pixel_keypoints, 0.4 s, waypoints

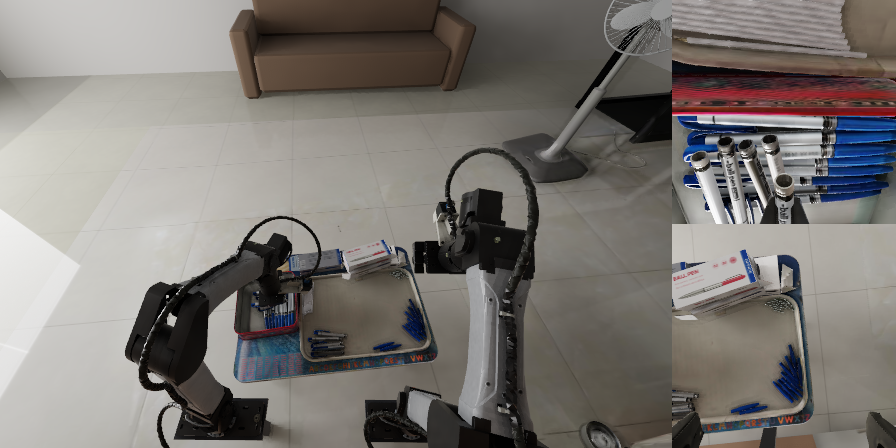R 228 82 602, 0 20 98, 100 0 0, 93. L -182 231 802, -1 64 77, 16 76 -63, 8. Camera 824, 1 -64 -76

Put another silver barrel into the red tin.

R623547500 L433589512441627504440608515
